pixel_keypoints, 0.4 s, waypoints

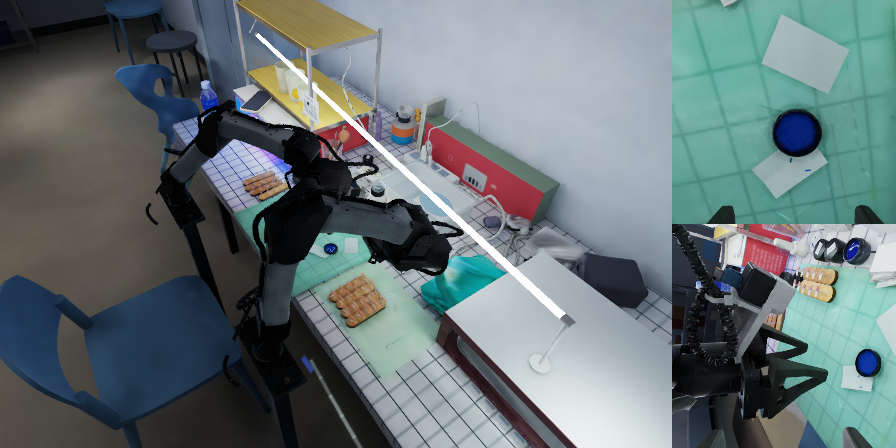R 71 2 995, -35 -35 87, 43 77 48, 55. L -27 0 1149, 21 68 70, 38 61 -70, 56. Camera 907, -1 -72 -70

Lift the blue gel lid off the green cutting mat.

R551529496521476491533517497 L480464511495524510484496513
